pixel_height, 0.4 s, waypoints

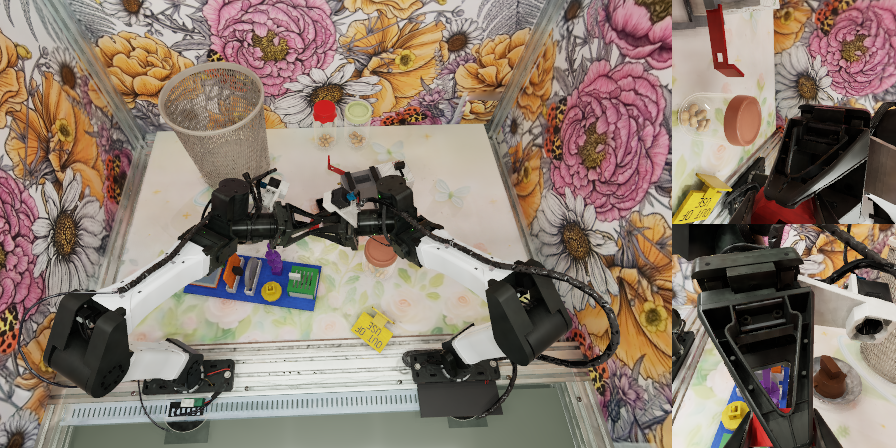R -38 710 416, -97 21 6, 6 -1 100, 34. L -49 710 417, 93 30 22, 31 -95 -1, 34. Camera 937, 0 86 51, 100 0 0

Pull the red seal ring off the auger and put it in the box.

R317225227500500500516 L312225228500500500494
